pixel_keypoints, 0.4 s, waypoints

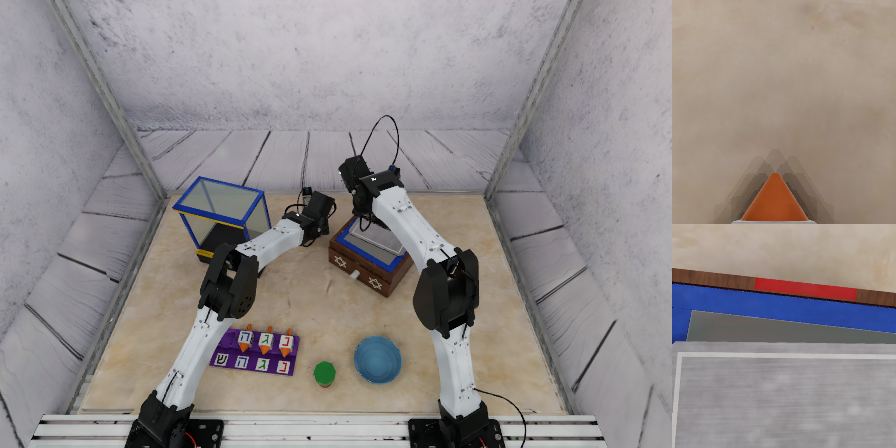R 121 -25 927, 30 13 94, 86 39 -33, 60. L -80 -2 1115, -8 -8 99, 99 -13 7, 58. Camera 879, 0 -65 -76

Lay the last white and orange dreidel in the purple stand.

R536474500531476501560495498 L474506509487500509461504507
